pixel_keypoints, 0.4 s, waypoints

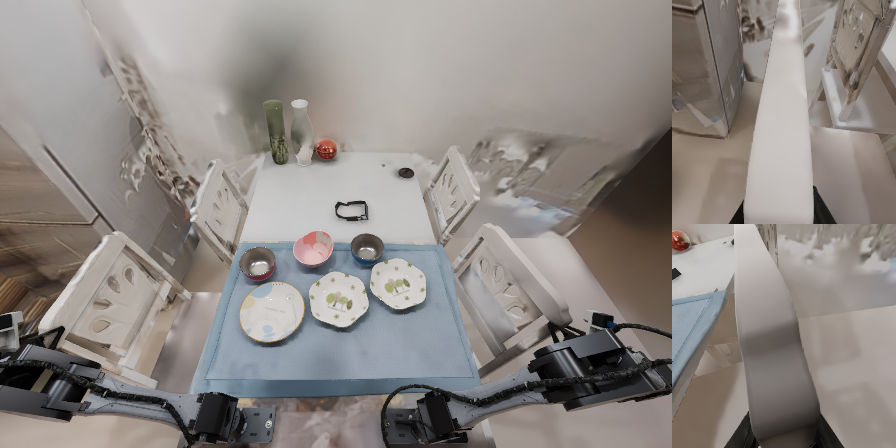R 605 281 790, -10 -44 89, 98 13 18, 33. L -725 277 743, 4 -39 92, 99 -13 -10, 28. Camera 870, 1 -68 -73

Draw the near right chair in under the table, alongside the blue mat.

R735719493697657493703659488 L197724514253666510247667511
